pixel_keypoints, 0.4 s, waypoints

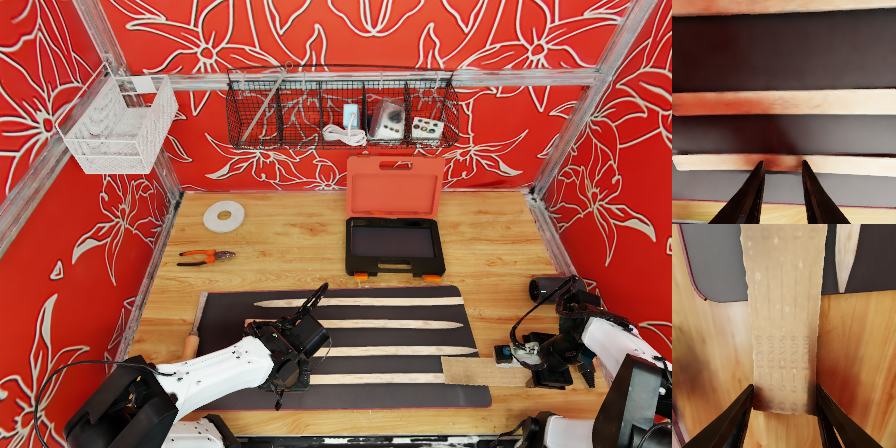R 423 323 836, -16 59 79, 5 -79 61, 58. L -106 341 833, -3 50 86, 100 2 3, 37. Camera 875, -1 -65 -76

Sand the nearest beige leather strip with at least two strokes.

R740694474708747476701703469 L450718511469730511441731512
